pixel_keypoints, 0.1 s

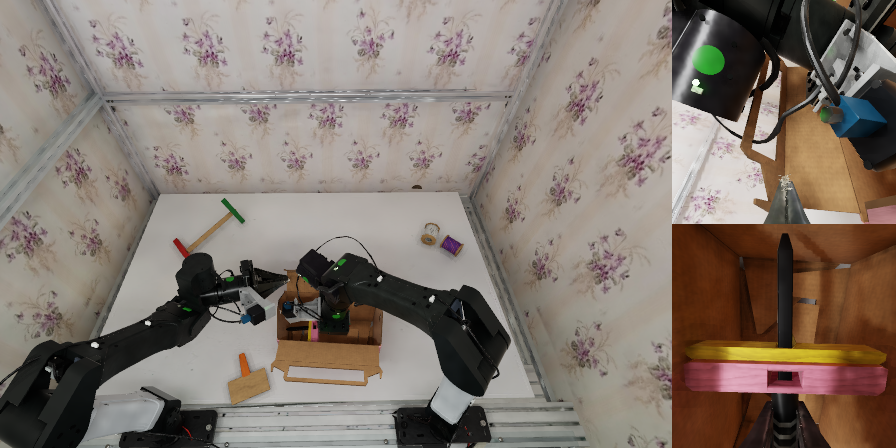R -18 246 817, -16 64 75, -2 -77 64, 16. L -121 127 774, 94 -15 30, 0 89 45, 0. Camera 885, 1 -65 -76

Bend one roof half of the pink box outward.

R500617500493657506493646494 L393598497447589499447577501
